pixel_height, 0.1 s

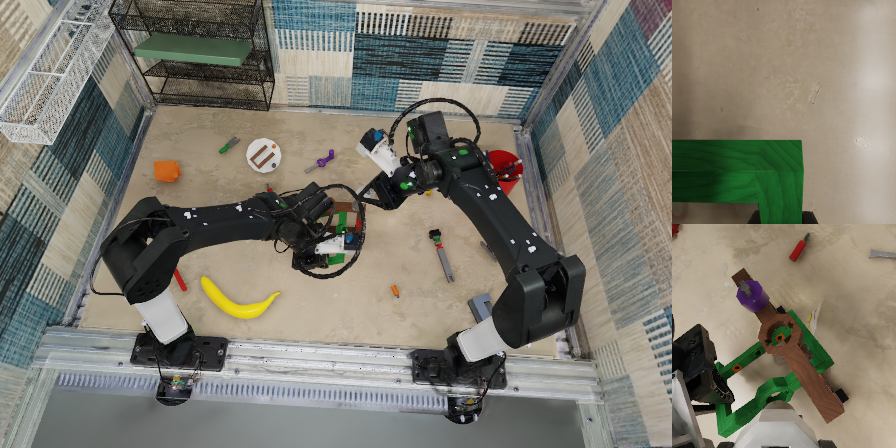R 82 712 483, -64 73 23, 58 26 78, 36. L -10 875 396, 42 91 -3, -6 -1 -100, 14. Camera 946, 2 87 49, 100 -2 0

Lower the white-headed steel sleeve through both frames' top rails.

R369191233500500500464 L323261073501500488486
